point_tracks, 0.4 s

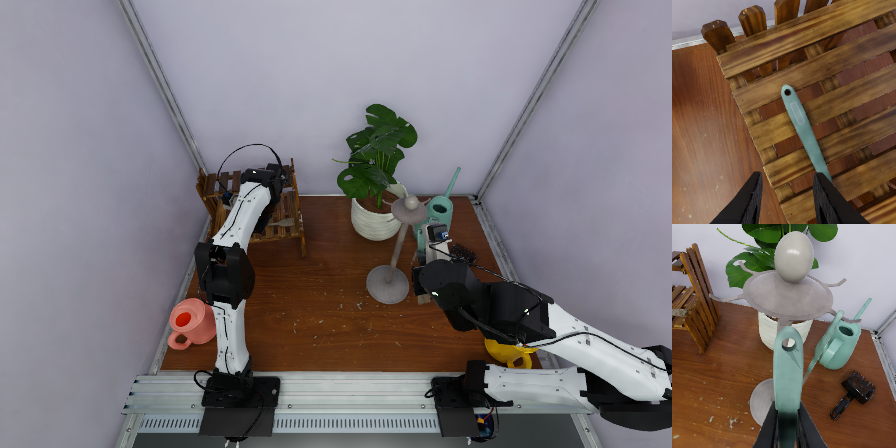R 192 66 615, -12 -46 88, 98 -20 3, 13. L -264 5 877, -47 42 78, 26 -78 58, 38. Camera 883, 0 -63 -78
0: (447.8, 289.7, 0.509)
1: (415.0, 255.2, 0.615)
2: (429.4, 252.2, 0.615)
10: (263.1, 208.0, 0.784)
11: (256.8, 218.6, 0.894)
12: (249.0, 232.8, 0.860)

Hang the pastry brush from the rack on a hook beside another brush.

0: (445.8, 290.5, 0.512)
1: (415.1, 256.2, 0.618)
2: (423.7, 254.2, 0.619)
10: (263.0, 208.0, 0.784)
11: (256.9, 218.6, 0.894)
12: (249.1, 232.9, 0.860)
